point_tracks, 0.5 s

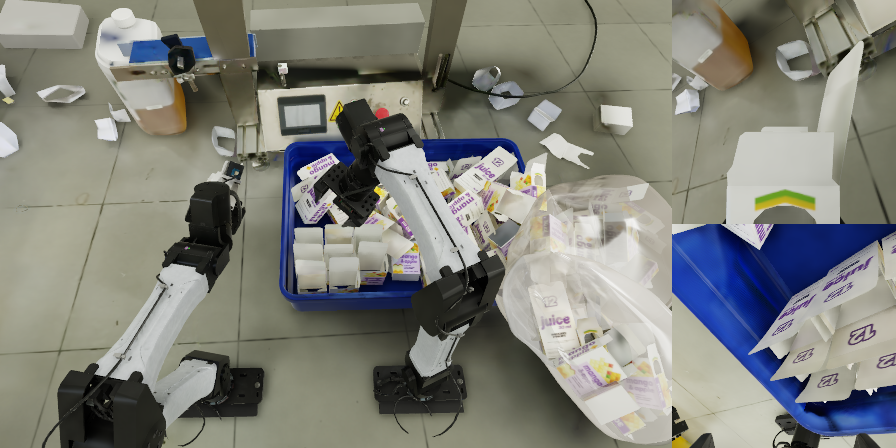R -6 -27 732, -42 43 80, 74 67 3, 70. L -262 -62 792, -27 -51 81, 83 30 47, 43. Camera 875, 2 -49 -87
0: (360.8, 179.3, 0.636)
1: (316.2, 195.6, 0.731)
2: (349.4, 225.4, 0.734)
10: (216.2, 223.6, 0.695)
11: (229.9, 200.2, 0.807)
12: (201.5, 190.6, 0.778)

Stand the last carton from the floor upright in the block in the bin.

0: (346.7, 172.2, 0.653)
1: (298.3, 190.3, 0.735)
2: (322.6, 227.1, 0.720)
10: (202.8, 247.6, 0.664)
11: (221.9, 208.6, 0.762)
12: (197.6, 193.3, 0.723)
